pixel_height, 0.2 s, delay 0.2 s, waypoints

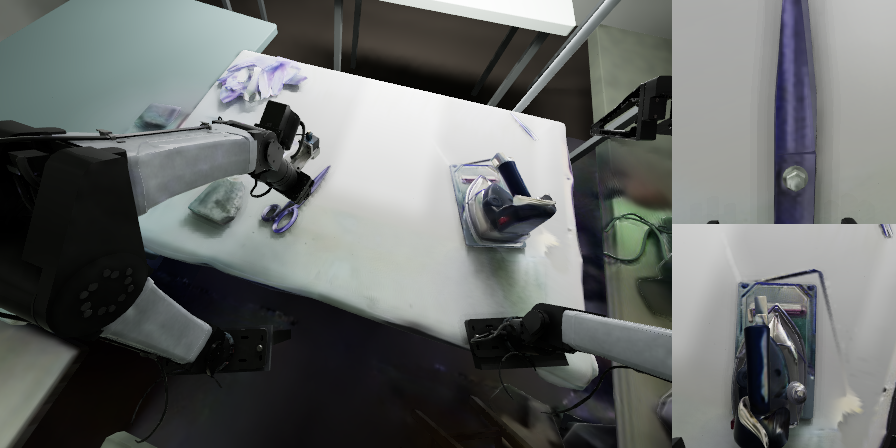R 429 244 257, 0 88 47, 100 -1 2, 95. L -87 515 315, 18 95 25, 82 0 -57, 55. Camera 562, 2 92 39, 100 -2 0

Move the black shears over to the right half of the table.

L300197011498499501499
